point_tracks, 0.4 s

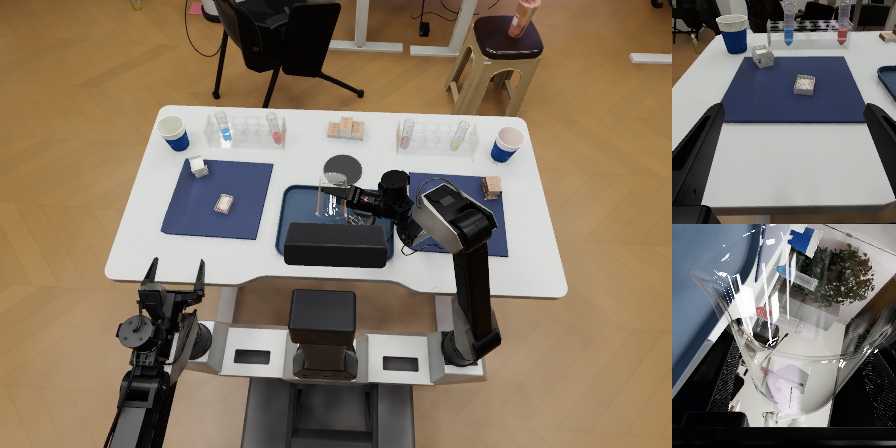R -13 -73 965, -91 -21 36, -31 -25 -92, 72. L -346 88 839, 4 -90 44, 100 5 1, 94. Camera 909, 1 -47 -88
0: (375.7, 204.6, 0.921)
1: (336.5, 200.9, 1.007)
2: (324.9, 189.3, 0.923)
10: (165.9, 319.0, 0.786)
11: (204.8, 265.3, 0.840)
12: (152.7, 262.9, 0.839)

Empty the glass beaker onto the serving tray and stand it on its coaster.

0: (359.1, 203.6, 0.927)
1: (320.3, 198.6, 1.003)
2: (310.3, 189.8, 0.940)
10: (165.9, 319.0, 0.786)
11: (204.8, 265.3, 0.840)
12: (152.7, 262.8, 0.839)
